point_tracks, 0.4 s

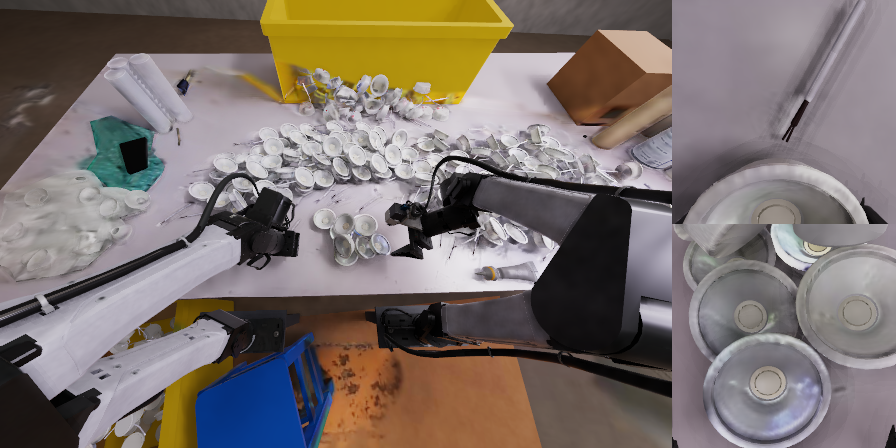R 162 39 529, -67 34 66, 8 -85 52, 92. L -156 61 552, 1 17 98, 100 6 -2, 69. Camera 557, 1 -41 -91
0: (437.4, 223.1, 0.450)
1: (395.3, 256.4, 0.500)
2: (392.2, 221.1, 0.558)
10: (268.1, 241.3, 0.434)
11: (298.0, 245.6, 0.551)
12: (267.9, 243.7, 0.553)

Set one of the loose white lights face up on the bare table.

0: (436.7, 224.1, 0.451)
1: (394.5, 257.2, 0.499)
2: (391.9, 222.4, 0.560)
10: (268.2, 241.3, 0.434)
11: (297.2, 245.7, 0.552)
12: (268.5, 243.9, 0.553)
